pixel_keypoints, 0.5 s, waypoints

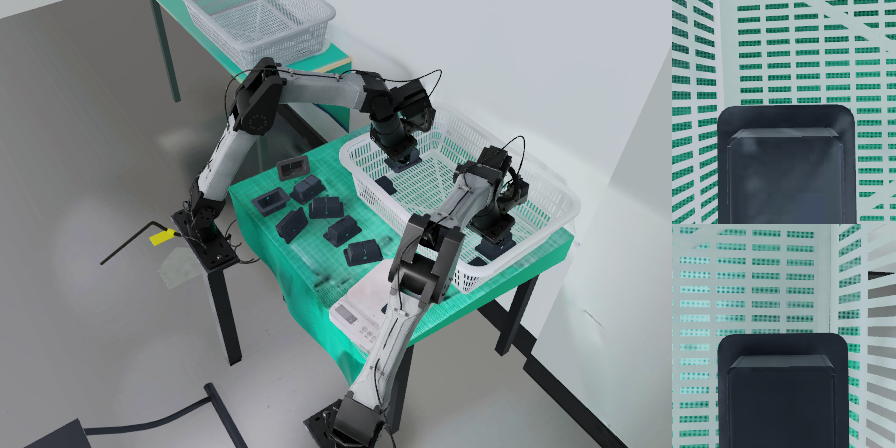R 345 28 1359, 38 48 79, 60 52 -61, 33. L 154 -165 1488, 28 39 88, 57 67 -48, 34. Camera 1124, 0 -67 -74

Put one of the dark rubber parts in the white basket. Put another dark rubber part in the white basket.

R646476496650507494666524497 L554364517570410519558392515
